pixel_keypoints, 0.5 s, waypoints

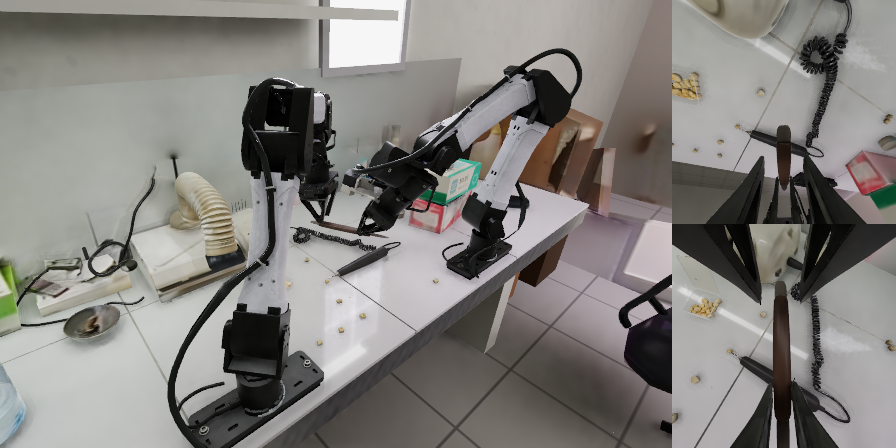R 61 10 860, -58 55 59, 36 -48 80, 18. L -31 -23 880, 12 87 48, 35 -49 80, 38. Camera 519, 2 -88 -48

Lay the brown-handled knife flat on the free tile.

R562460500525511507528503493 L483424519494487515484505507
